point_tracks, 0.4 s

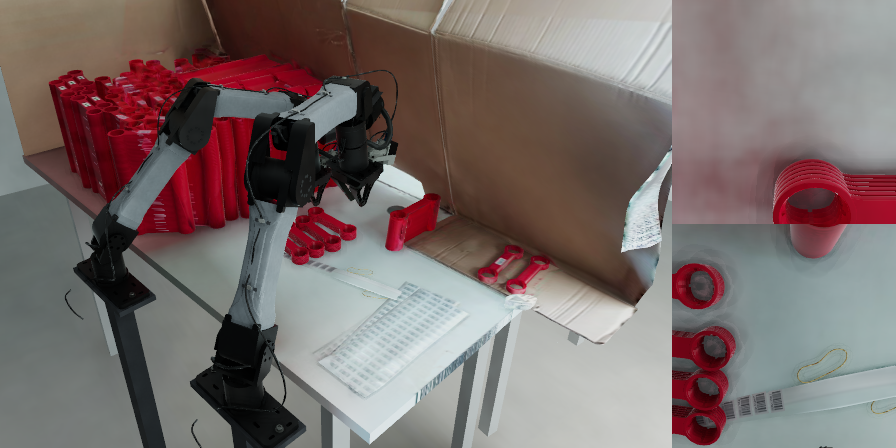R 44 -53 1247, 10 74 66, 70 42 -58, 27. L -55 -59 1473, 10 78 61, 69 39 -61, 22. Camera 783, 0 -85 -53
0: (352.8, 150.3, 1.168)
1: (349.5, 193.8, 1.261)
2: (365.9, 202.8, 1.234)
10: (306.9, 157.5, 1.399)
11: (319.1, 202.7, 1.460)
12: (307.5, 196.4, 1.485)

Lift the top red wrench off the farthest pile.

0: (352.9, 150.3, 1.168)
1: (349.7, 193.9, 1.261)
2: (365.8, 202.8, 1.234)
10: (306.2, 160.8, 1.403)
11: (317.6, 206.0, 1.463)
12: (306.3, 199.8, 1.488)
